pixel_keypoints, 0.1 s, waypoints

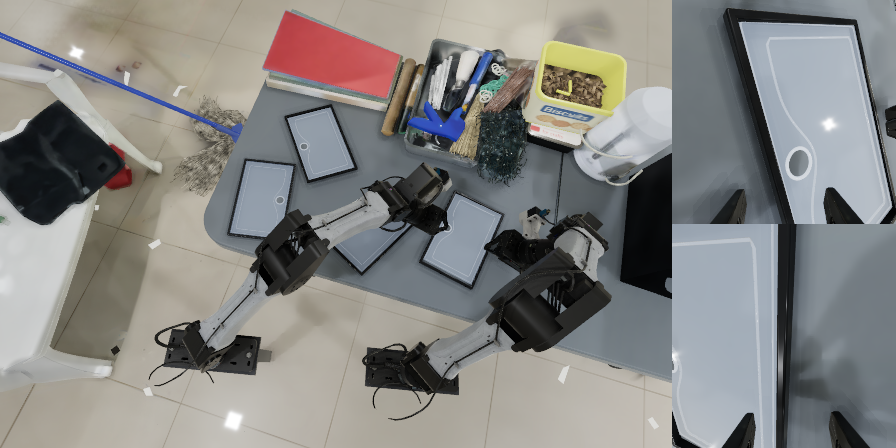R 397 69 917, -32 7 94, 81 53 24, 48. L 255 -4 936, 67 26 69, 59 39 -71, 49. Camera 902, 1 -35 -94

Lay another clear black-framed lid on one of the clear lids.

R696538500644523495664546502 L577480498612507498594492493
